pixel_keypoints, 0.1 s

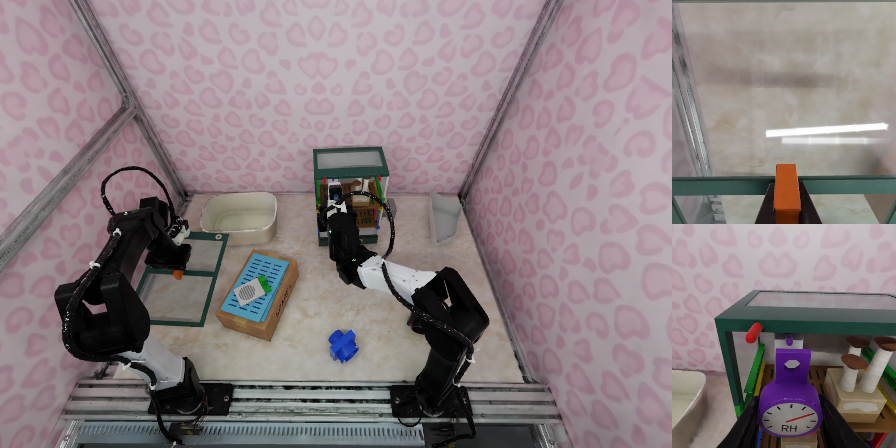R -4 -70 845, -9 -75 65, 100 -9 3, 42. L -456 127 870, -7 55 83, 100 6 4, 14. Camera 880, 0 -64 -77

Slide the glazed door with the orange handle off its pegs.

R502512500495464501502463499 L328547537350579526343579528
